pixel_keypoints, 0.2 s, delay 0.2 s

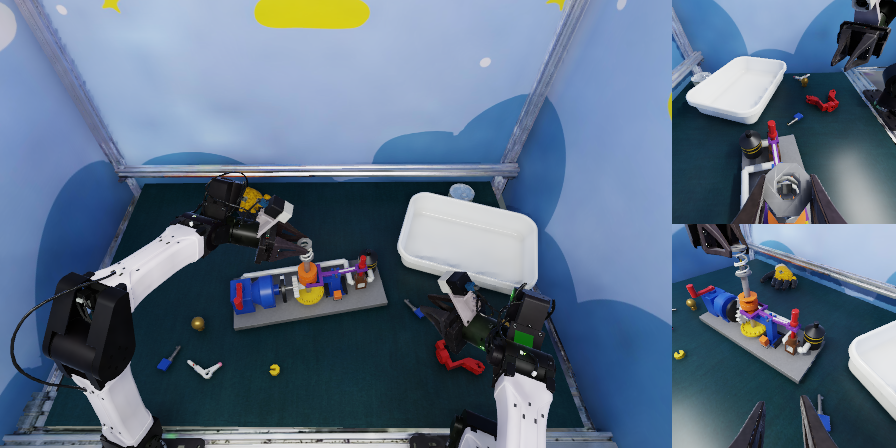R 186 160 756, -66 -27 70, 71 -54 45, 24. L -74 44 817, 95 21 22, -3 77 -63, 31. Camera 883, 0 -64 -77

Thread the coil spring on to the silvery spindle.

R650663500586633498601609502 L409513493465535510465525487
